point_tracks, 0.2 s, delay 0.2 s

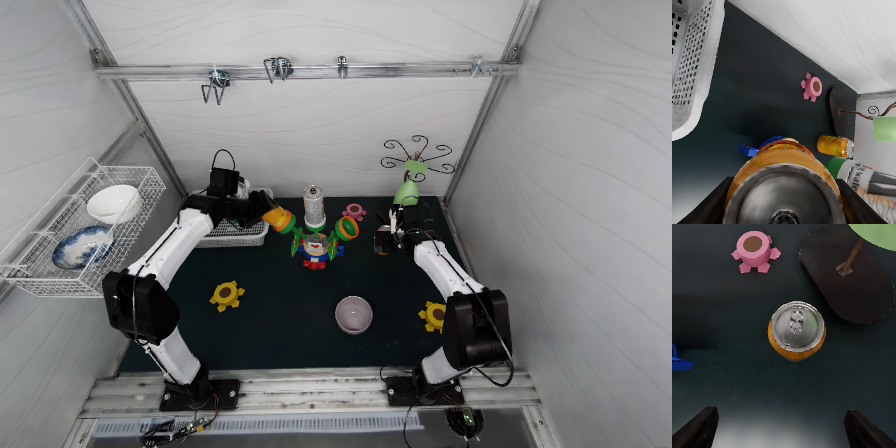R 178 59 903, -12 5 99, 99 1 12, 87. L -215 -42 862, 46 0 89, 76 -52 -39, 66. Camera 882, 0 -65 -76
0: (403.2, 242.5, 0.784)
1: (374.1, 241.8, 0.896)
2: (405.7, 242.0, 0.909)
10: (238.4, 208.9, 0.755)
11: (277.0, 203.2, 0.845)
12: (259.1, 217.9, 0.878)

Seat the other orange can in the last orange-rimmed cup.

0: (396.8, 239.6, 0.834)
1: (373.1, 238.7, 0.953)
2: (404.1, 238.2, 0.954)
10: (238.3, 208.9, 0.755)
11: (272.7, 206.8, 0.853)
12: (263.2, 214.5, 0.870)
